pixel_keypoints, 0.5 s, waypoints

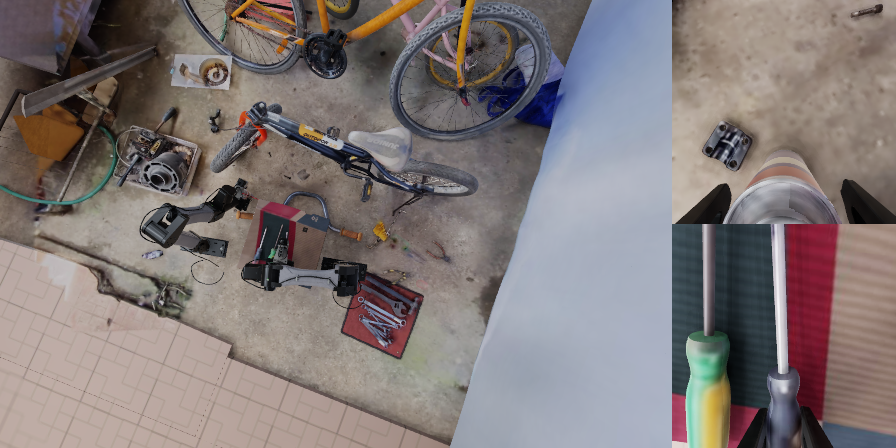R -213 160 1128, -3 -5 100, 99 14 4, 23. L -449 -145 1380, 30 -40 87, 84 54 -4, 78. Camera 1445, 1 -8 -100

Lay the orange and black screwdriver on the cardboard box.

R443569510446557509451558508 L394468500419465500400447500
